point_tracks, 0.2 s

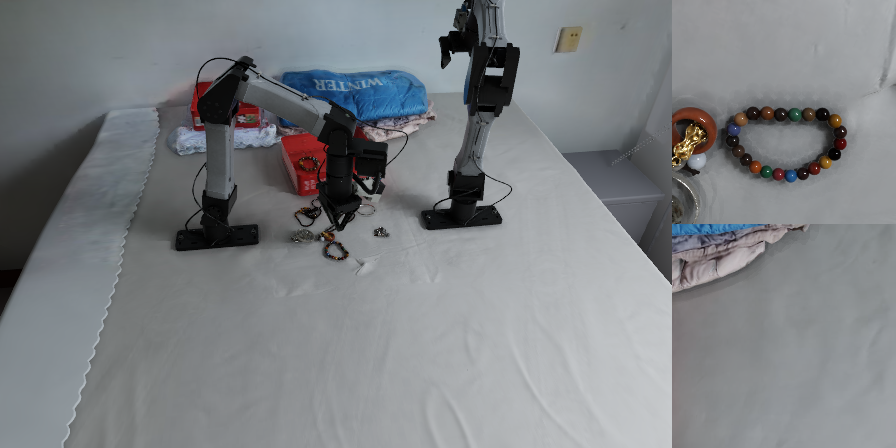R 330 -423 1426, -8 41 91, 99 -6 11, 92. L 3 -2 1239, -3 79 62, 47 56 -69, 28. Camera 856, 0 -78 -62
0: (474.9, 30.9, 1.317)
1: (440.1, 64.7, 1.420)
2: (481.1, 63.6, 1.432)
10: (339.0, 179.3, 1.165)
11: (342.3, 228.9, 1.223)
12: (332.4, 217.2, 1.256)

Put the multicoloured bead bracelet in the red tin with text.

0: (474.9, 30.9, 1.317)
1: (440.1, 64.6, 1.420)
2: (481.1, 63.6, 1.432)
10: (340.7, 189.4, 1.166)
11: (343.7, 238.7, 1.223)
12: (335.4, 226.3, 1.258)
